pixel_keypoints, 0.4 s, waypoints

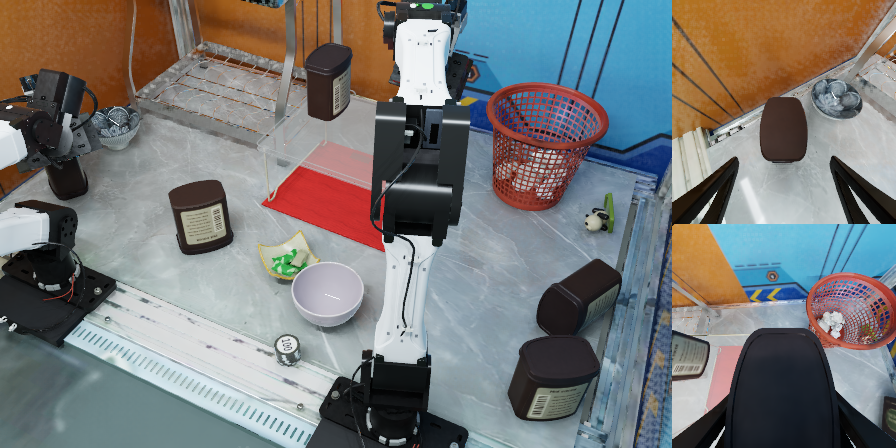R 164 -224 1021, 32 11 94, 88 34 -33, 72. L -506 -142 1139, -38 -5 92, 87 -35 34, 94. Camera 807, 0 -73 -68

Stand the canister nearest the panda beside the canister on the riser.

R529212546537240533564252548 L223380534258369530192398532
